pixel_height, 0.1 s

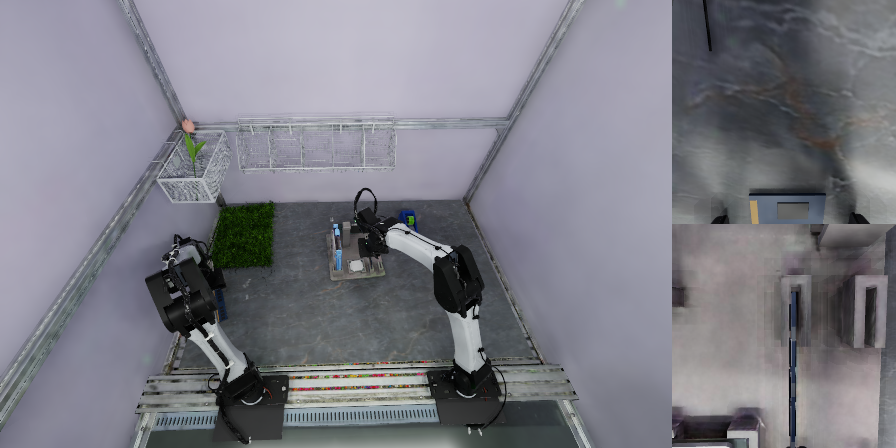R 128 826 541, -3 94 33, 99 0 11, 3. L -425 873 402, 1 100 -1, 91 -1 42, 51. Camera 889, 0 77 63, 100 0 0

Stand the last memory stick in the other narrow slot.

R369252062500500500497 L217293010500500500501
